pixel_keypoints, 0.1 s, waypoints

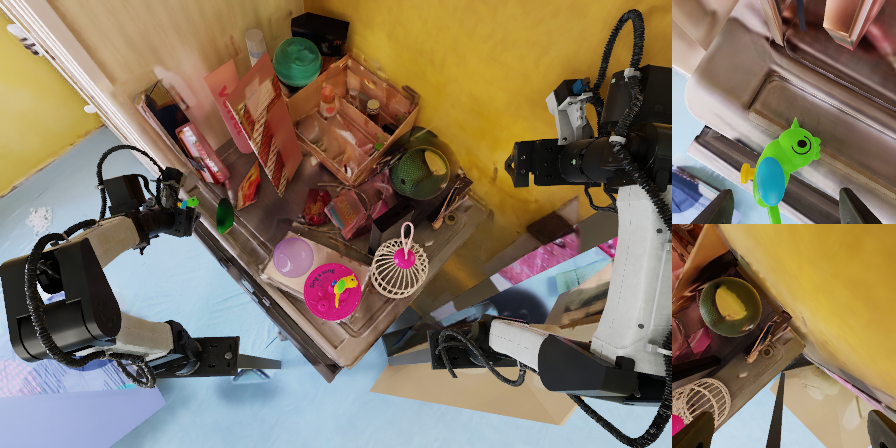R 334 -100 615, -4 -13 99, 100 -6 3, 94. L -368 -27 905, 14 -18 97, 97 23 -10, 63. Camera 849, 0 -36 -93

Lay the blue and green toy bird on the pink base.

R753406500 L315486510366488502336465509
